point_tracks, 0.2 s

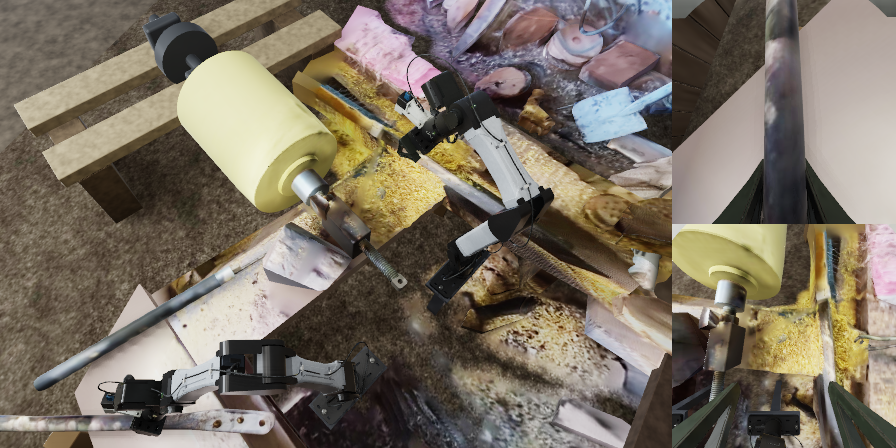R 198 -210 1132, -35 11 93, 70 -63 34, 92. L -474 490 1085, -54 62 57, 1 -67 74, 35. Camera 1208, 0 -48 -88
0: (439.8, 127.3, 1.020)
1: (399.0, 154.7, 1.113)
2: (427.1, 130.0, 1.151)
10: (158.1, 404.5, 1.016)
11: (146.6, 412.5, 1.105)
12: (139.0, 434.9, 1.064)

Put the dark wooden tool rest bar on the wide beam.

0: (439.8, 127.3, 1.020)
1: (398.9, 154.6, 1.113)
2: (427.1, 129.9, 1.151)
10: (159.9, 406.7, 1.018)
11: (144.6, 423.1, 1.090)
12: (142.0, 431.3, 1.075)
